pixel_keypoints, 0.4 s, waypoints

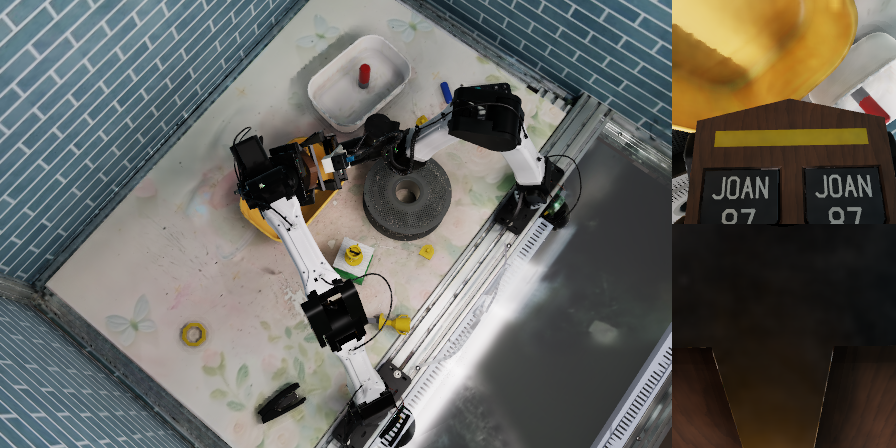R -75 -120 1355, -95 30 -9, -28 -94 -21, 84. L -70 -113 1317, 35 -29 89, -28 -94 -20, 84. Camera 1417, 0 -27 -96

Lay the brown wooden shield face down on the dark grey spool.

R518393500470437497462395503 L443440499460381499475459500
